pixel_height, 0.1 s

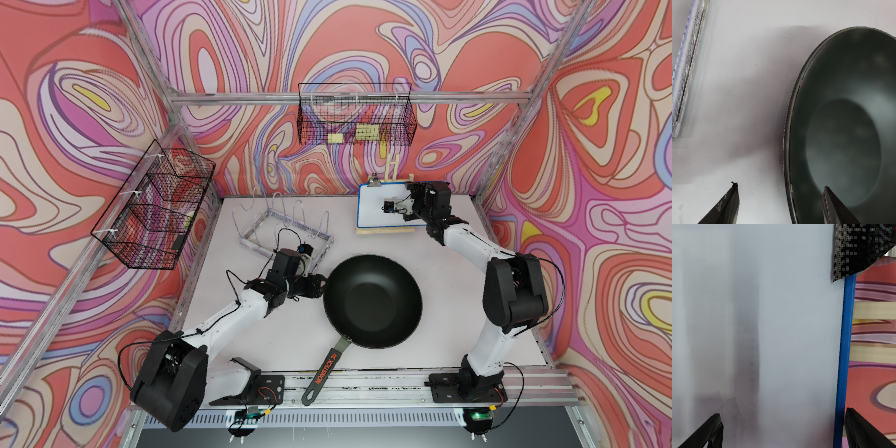R 238 664 670, -26 36 89, -1 -93 37, 75. L -54 776 396, 56 70 44, 82 -43 -36, 49. Camera 884, 0 78 63, 100 0 0

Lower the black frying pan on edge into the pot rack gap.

R407193228502500501499 L319282108500500500501
